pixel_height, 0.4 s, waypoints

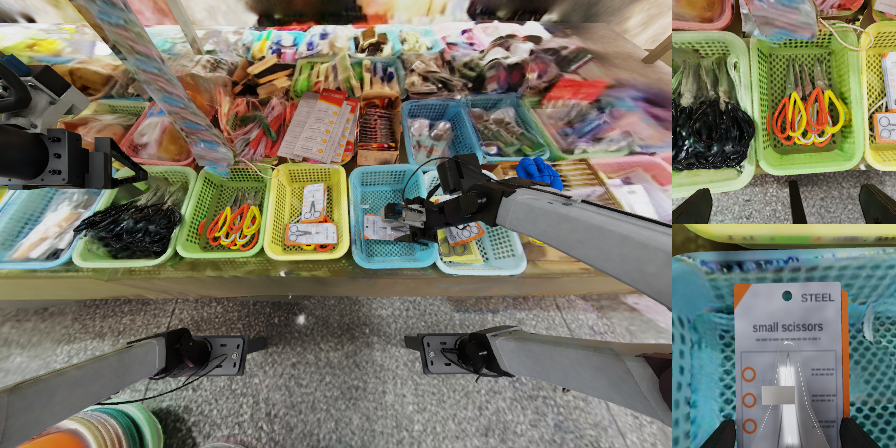R 162 476 236, -52 83 18, 5 -18 98, 63. L -365 247 220, 2 88 47, 100 -2 -1, 92. Camera 575, -1 89 46, 100 1 0

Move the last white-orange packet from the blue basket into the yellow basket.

R384218146494499497493 L111174329500500500500
